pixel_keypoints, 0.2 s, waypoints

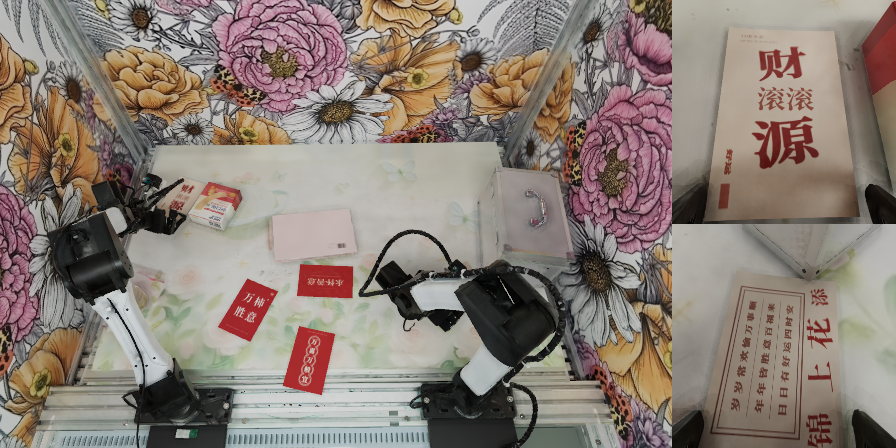R 269 181 1012, 60 3 80, 61 63 -49, 95. L -476 -31 1148, 28 -16 95, 94 26 -23, 94. Camera 966, 0 -54 -84

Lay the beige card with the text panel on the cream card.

R588620501589587504626638501 L296482473348482474310465476
